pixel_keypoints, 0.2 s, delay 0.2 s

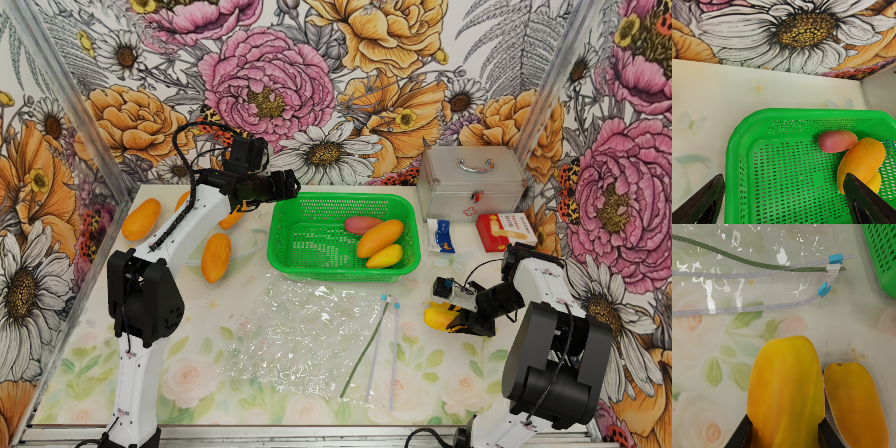R 251 210 861, -54 48 69, 21 -72 67, 38. L -134 -84 971, 35 -5 94, 92 -15 -35, 87. Camera 878, 1 -65 -76

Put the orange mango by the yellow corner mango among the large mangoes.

R669648529622675544623662513 L447464529492465516459480522
